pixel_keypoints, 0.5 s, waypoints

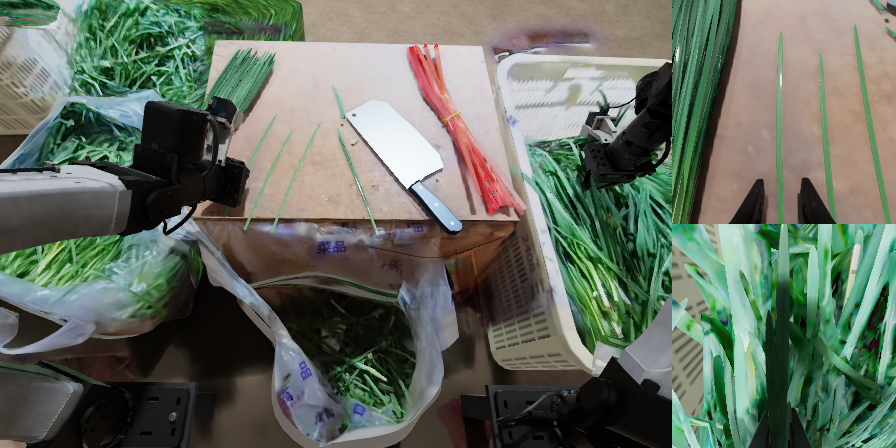R 507 -77 715, 2 47 88, 100 1 -2, 12. L -169 -89 613, 21 -24 95, 95 30 -13, 28. Camera 561, 0 -41 -91

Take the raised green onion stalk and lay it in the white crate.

R791390515742449511755449512 L363429506416422503389409504
